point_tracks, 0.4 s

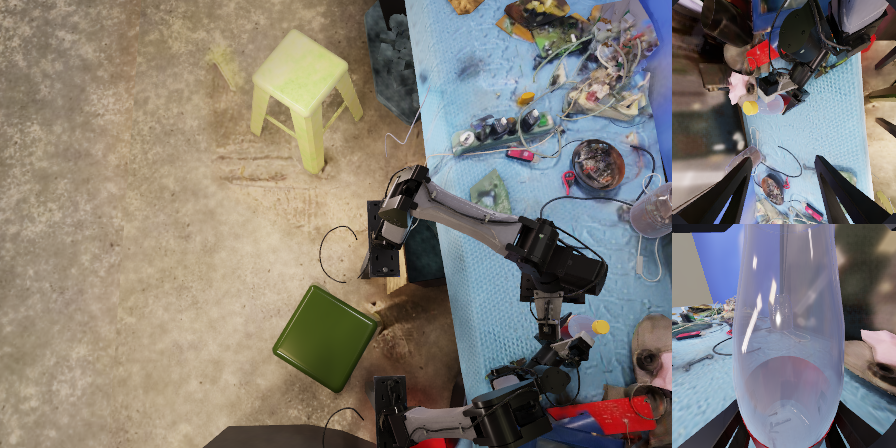R 582 246 1173, 72 -66 21, 69 70 -18, 60. L 452 153 1000, 47 50 73, -85 4 52, 69. Camera 1290, 0 -22 -97
0: (546.6, 361.8, 1.148)
1: (565.1, 313.8, 1.180)
2: (591.1, 338.5, 1.166)
10: (547.5, 273.6, 0.913)
11: (533.3, 297.7, 1.024)
12: (580.6, 299.6, 0.977)

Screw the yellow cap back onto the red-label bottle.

0: (543.5, 360.9, 1.158)
1: (563.1, 314.5, 1.191)
2: (586.3, 336.9, 1.178)
10: (547.5, 273.6, 0.913)
11: (533.3, 297.5, 1.024)
12: (580.8, 299.4, 0.977)
